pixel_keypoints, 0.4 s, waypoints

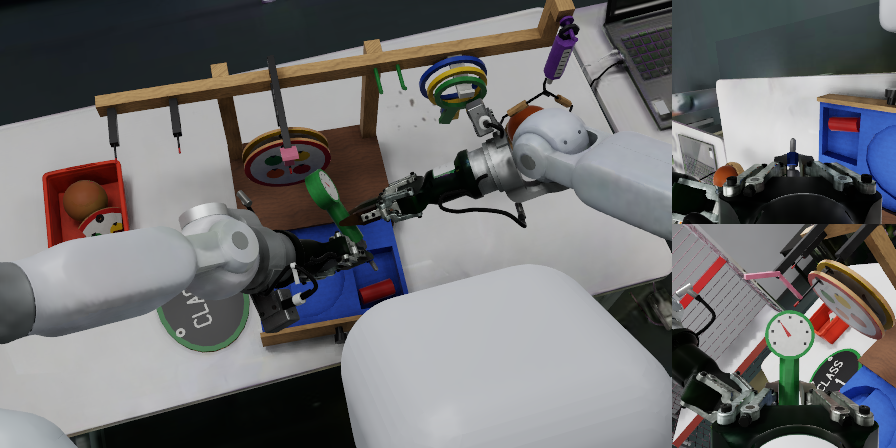R 17 -7 1178, -91 33 26, 14 -34 93, 22. L 42 49 1187, 60 3 80, -73 41 54, 13. Camera 1314, 0 -44 -90

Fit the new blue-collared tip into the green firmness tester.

R591451500511496509512490491 L474541498522545496532536501
